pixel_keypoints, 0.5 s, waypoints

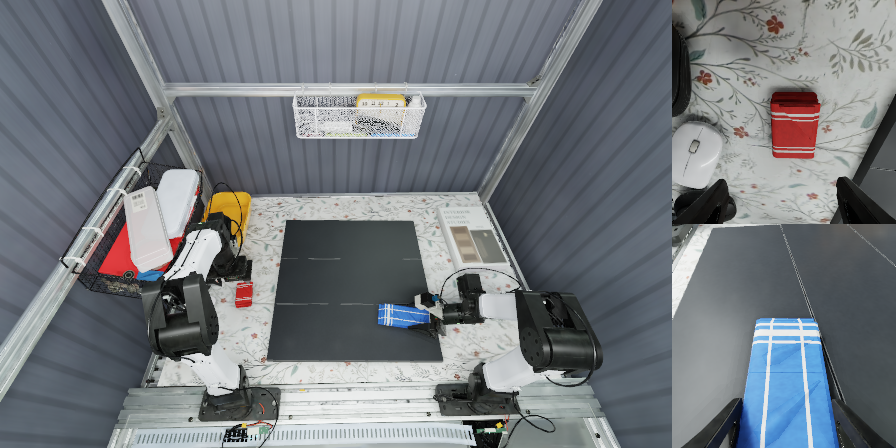R 228 277 869, -86 21 46, 14 -76 63, 61. L -309 174 877, -5 63 78, 99 -7 12, 78. Camera 887, 1 -63 -78

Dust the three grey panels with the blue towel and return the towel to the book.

R592630501552652507552617500 L389554500417583501380588499
